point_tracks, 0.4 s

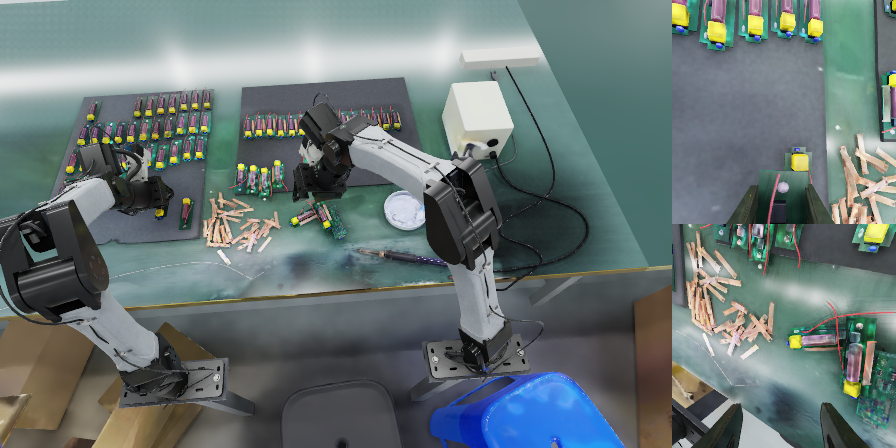R -66 -60 893, -45 43 78, 86 -3 51, 53. L -415 -71 957, 18 -8 98, 96 -21 -19, 30. Camera 870, -1 -48 -87
0: (330.3, 169.1, 0.799)
1: (292.1, 197.5, 0.874)
2: (321.0, 197.6, 0.911)
10: (130.2, 195.0, 0.839)
11: (173.6, 192.2, 0.952)
12: (155.4, 196.9, 0.962)

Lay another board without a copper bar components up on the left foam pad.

0: (318.8, 167.2, 0.824)
1: (300.6, 196.6, 0.927)
2: (330.1, 188.8, 0.943)
10: (135.0, 193.1, 0.844)
11: (166.1, 193.3, 0.964)
12: (153.0, 194.5, 0.963)
